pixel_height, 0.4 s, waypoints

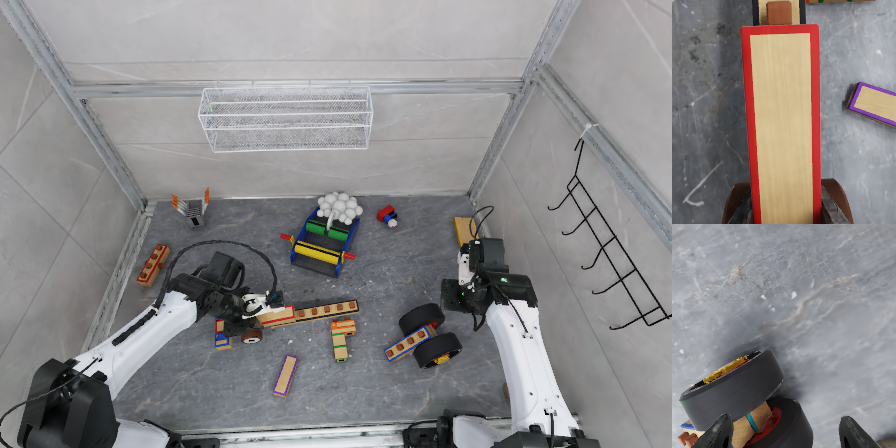R 300 734 351, 6 93 37, 99 -2 -12, 62. L -171 807 327, 42 90 13, 18 6 -98, 31. Camera 912, 2 79 61, 100 -2 0

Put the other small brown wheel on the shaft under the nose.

R458301175496499502499 L259328088491505497469
